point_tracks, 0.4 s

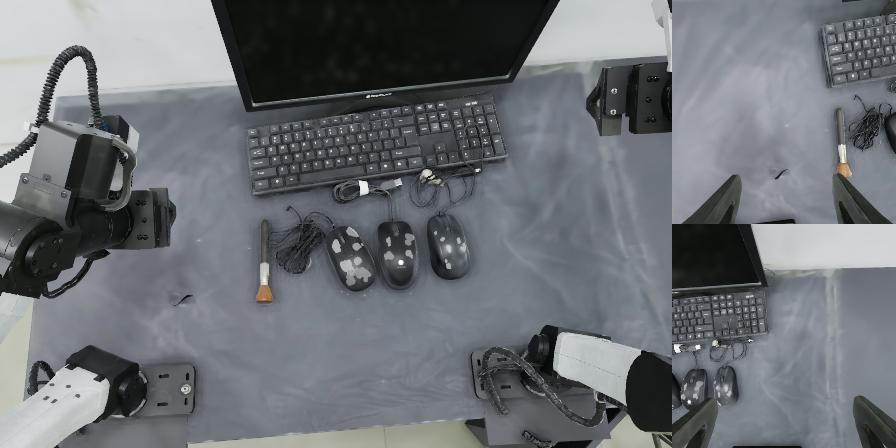R 338 -139 583, -2 -20 98, 100 -6 1, 94. L -244 -15 661, 8 -12 99, 100 0 -8, 65. Camera 821, 0 -31 -95
0: (715.4, 95.6, 0.466)
1: (586.5, 103.3, 0.583)
2: (687.5, 97.0, 0.584)
10: (93.0, 223.8, 0.542)
11: (176.7, 212.1, 0.657)
12: (112.2, 212.1, 0.664)

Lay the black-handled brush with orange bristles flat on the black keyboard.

10: (131.7, 245.2, 0.565)
11: (202.3, 223.6, 0.679)
12: (147.1, 227.4, 0.686)
